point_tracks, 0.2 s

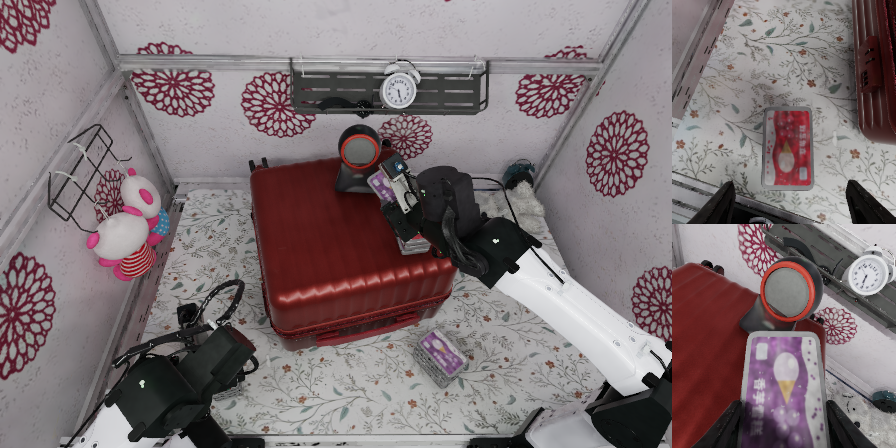R 117 -54 717, -30 -40 87, 82 -57 1, 60. L -232 249 696, -20 8 98, 95 -23 21, 78. Camera 879, 1 -64 -77
0: (431.6, 220.7, 0.613)
1: (381.2, 207.6, 0.716)
2: (416.0, 183.1, 0.717)
10: (198.2, 382.6, 0.579)
11: (235.7, 352.9, 0.707)
12: (180.3, 369.5, 0.686)

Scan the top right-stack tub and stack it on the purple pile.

0: (425.5, 215.0, 0.601)
1: (371.4, 192.1, 0.689)
2: (397.3, 162.9, 0.677)
10: (198.2, 382.6, 0.579)
11: (235.9, 352.7, 0.707)
12: (180.0, 369.6, 0.686)
